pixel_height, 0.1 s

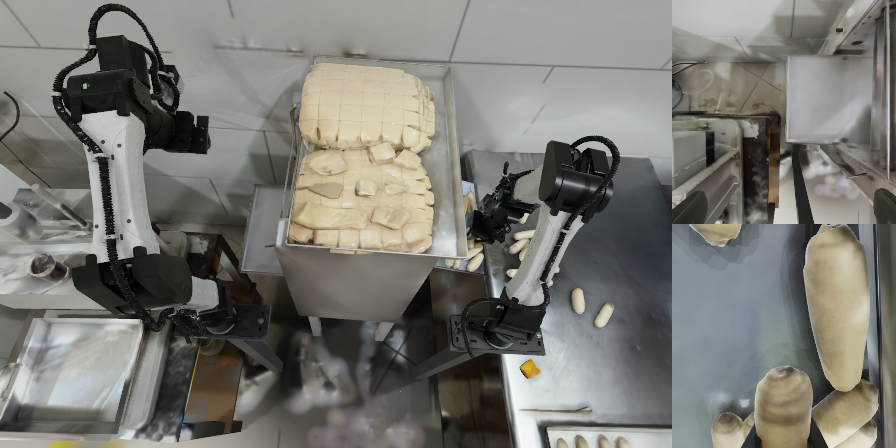R 404 994 471, -26 97 2, 92 26 -30, 21. L -297 560 471, 0 89 45, 100 2 -4, 94. Camera 1047, 0 89 46, 100 0 0

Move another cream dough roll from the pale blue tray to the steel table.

R474235069502500500499 L182141487
